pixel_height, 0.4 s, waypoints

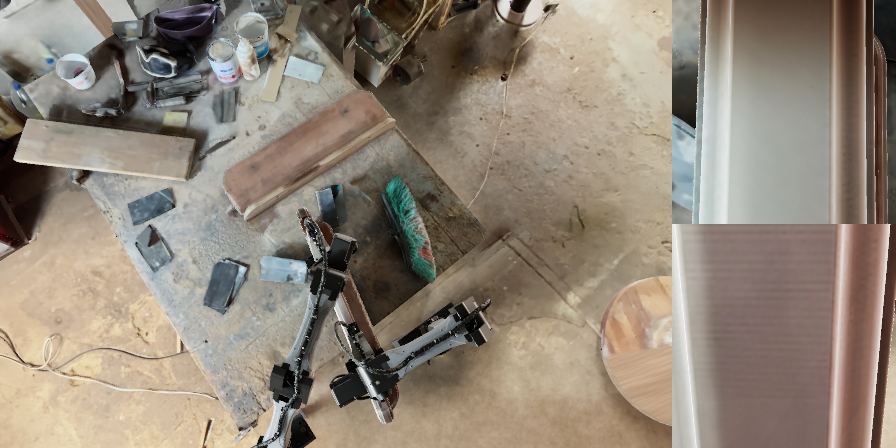R 75 1243 1, -6 98 17, 92 -1 38, 37. L -43 1247 286, -21 86 46, 92 1 40, 38. Camera 1415, 0 96 29, 100 0 0

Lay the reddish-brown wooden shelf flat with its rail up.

R350357231503480509481 L294250247512486498482
